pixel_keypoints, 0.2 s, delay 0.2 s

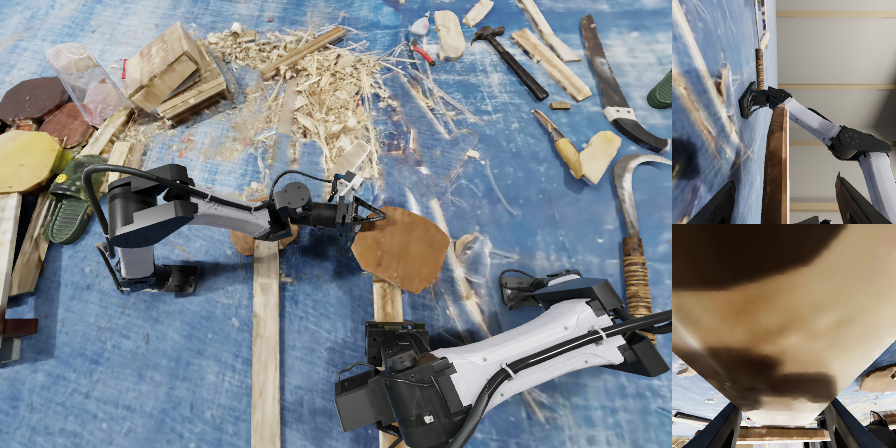R 106 200 529, 3 -6 100, -100 0 3, 58. L 92 -5 599, 99 11 -7, -3 -34 -94, 70. Camera 712, -3 -33 -94

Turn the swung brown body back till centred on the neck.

R566701501563651502543650500 L489488504544486501538508510
